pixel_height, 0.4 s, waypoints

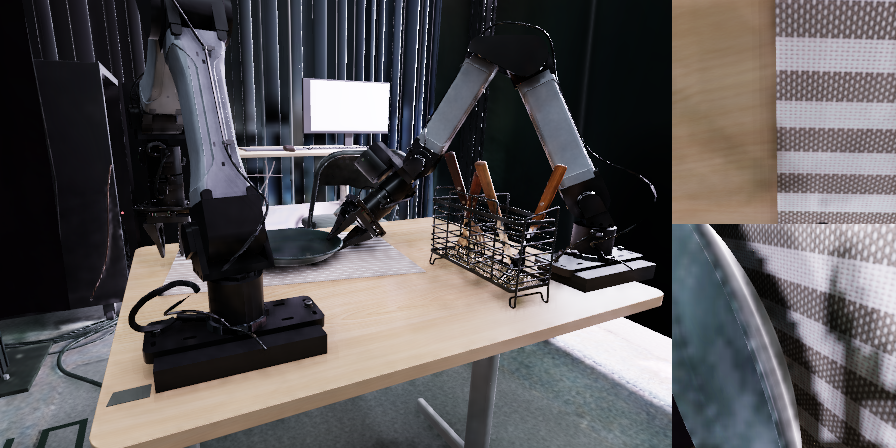R 1 224 764, -74 62 -24, 60 78 16, 28. L -308 221 689, -1 100 1, 97 1 25, 31. Camera 249, 0 24 97, 100 0 0

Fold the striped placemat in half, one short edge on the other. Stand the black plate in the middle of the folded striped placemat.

R336241026500500500499 L176260008499500499501
